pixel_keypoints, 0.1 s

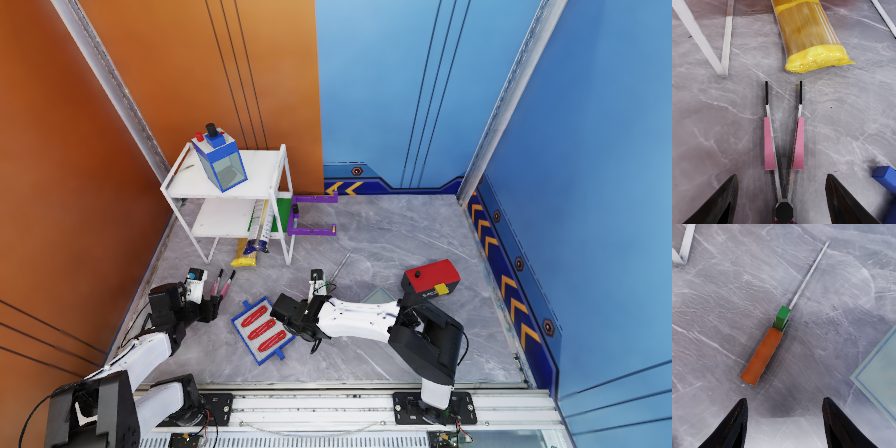R -35 232 855, 11 -2 99, 99 -6 -11, 53. L -383 220 897, 11 -16 98, 99 12 -9, 63. Camera 879, -1 -64 -76

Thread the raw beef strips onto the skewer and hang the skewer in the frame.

R469642514470611514496621501 L350636500386611501363605500
